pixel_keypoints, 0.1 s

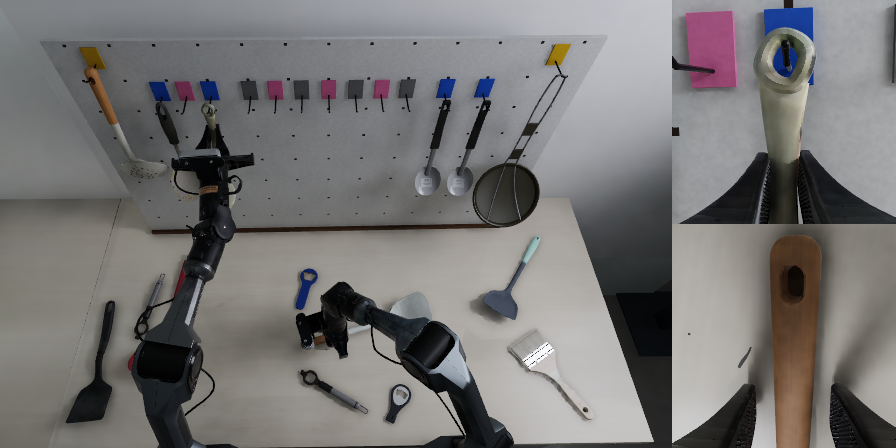R -12 289 1201, -8 56 82, -29 -80 52, 40. L -256 -193 972, -10 -94 33, 99 -8 7, 15. Camera 1181, 1 -54 -84

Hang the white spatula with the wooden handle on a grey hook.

R499640502497673511494663493 L380435508384358507374358508
